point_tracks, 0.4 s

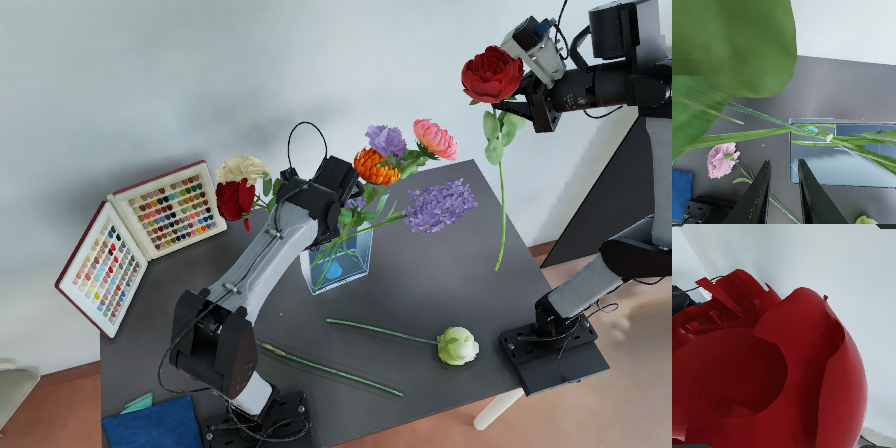R 251 -188 750, -72 -2 69, 49 -73 48, 0. L -67 22 943, -23 17 96, 91 -31 27, 29. Camera 1001, 0 -57 -82
0: (582.1, 88.8, 0.667)
1: (496.5, 106.1, 0.745)
2: (500.8, 98.1, 0.755)
10: (312.3, 225.1, 0.828)
11: (313.0, 231.3, 0.949)
12: (289.3, 239.4, 0.936)

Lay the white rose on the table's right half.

0: (562.8, 74.8, 0.713)
1: (486.4, 96.0, 0.797)
2: (490.6, 88.4, 0.806)
10: (325.8, 219.3, 0.817)
11: (316.2, 225.7, 0.937)
12: (293.1, 234.7, 0.918)
